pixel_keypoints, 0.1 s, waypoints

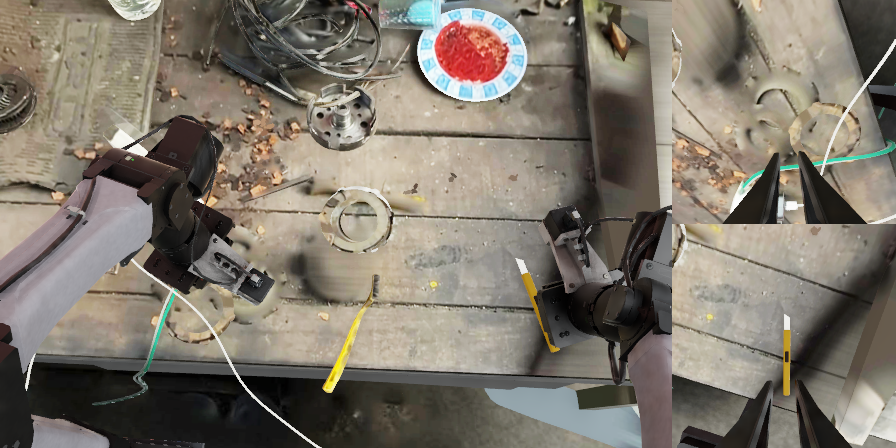R 273 95 748, -9 4 100, 96 -26 10, 25. L -162 58 787, 14 39 91, -51 81 -27, 21. Camera 811, 0 -35 -94

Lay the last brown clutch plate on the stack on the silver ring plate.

R770629500703621501732607500 L339521506365598501386556504
